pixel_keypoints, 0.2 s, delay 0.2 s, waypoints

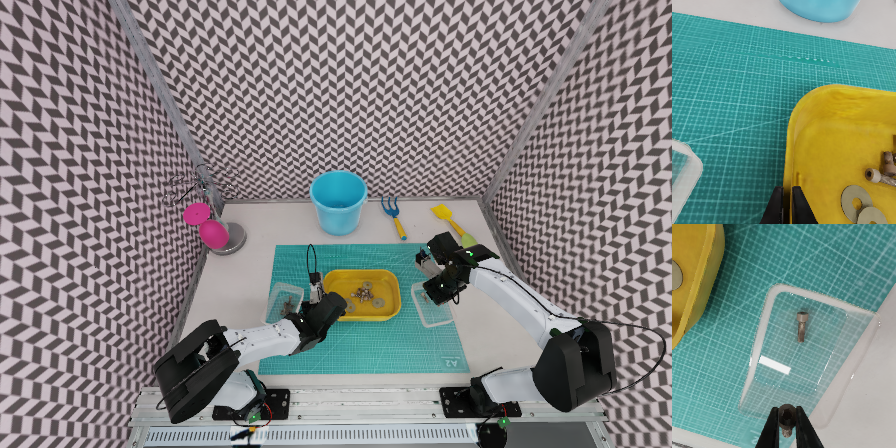R 293 213 812, -2 55 84, 88 -38 28, 12. L -40 229 868, 6 -22 97, 98 -15 -9, 7. Camera 882, -2 -63 -78

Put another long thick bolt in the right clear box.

R615596542597618539602612536 L483639500490607501484608499
